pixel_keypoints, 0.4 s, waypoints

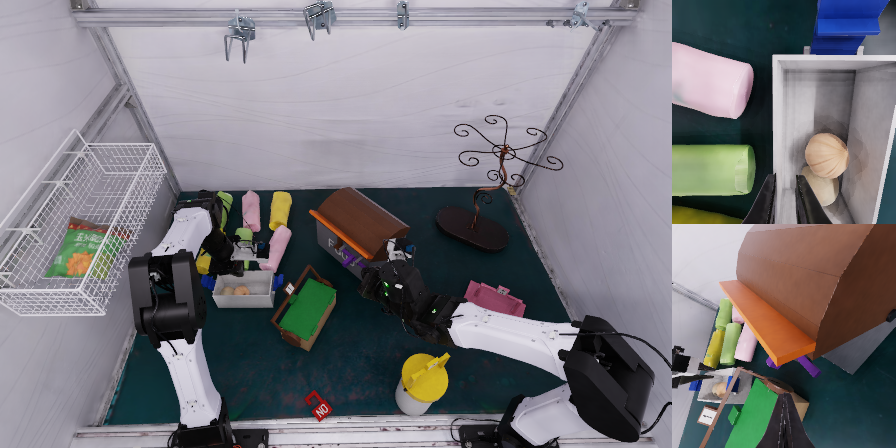R 70 115 841, -43 -28 86, 78 36 51, 0. L -256 124 947, 23 60 77, 0 79 -61, 16. Camera 875, 0 -65 -76

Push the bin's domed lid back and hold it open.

R553601515522565513528569513 L385540517404588510406568516
